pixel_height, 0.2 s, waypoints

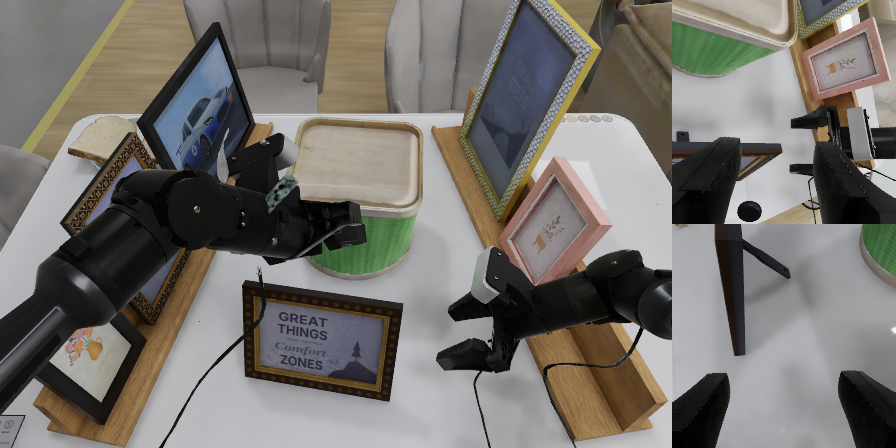R 154 611 342, -73 67 11, 33 21 92, 70. L -9 429 359, 56 70 44, 82 -54 -20, 43. Camera 706, -1 75 67, 100 1 0

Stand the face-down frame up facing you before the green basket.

done
